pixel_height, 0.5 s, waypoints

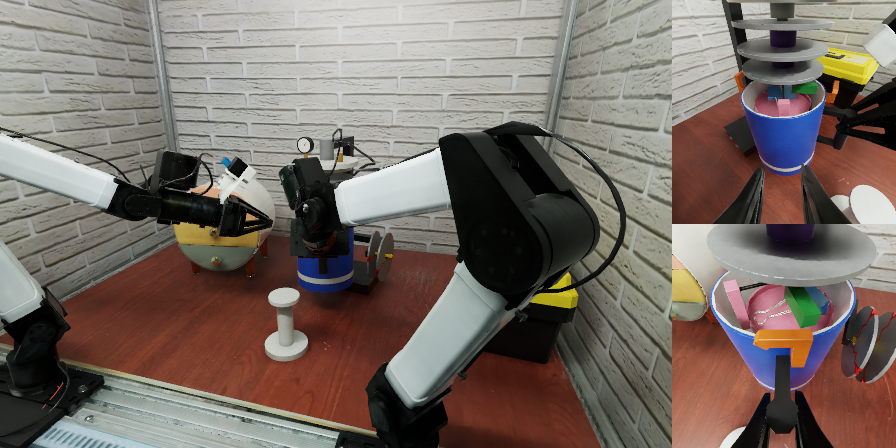R -26 268 658, 2 52 85, 100 -1 -2, 18. L -149 235 711, 90 28 34, 36 -1 -93, 29. Camera 462, 0 32 95, 100 0 0

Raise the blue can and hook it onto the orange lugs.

R324237209505503500482 L264221227501499500501
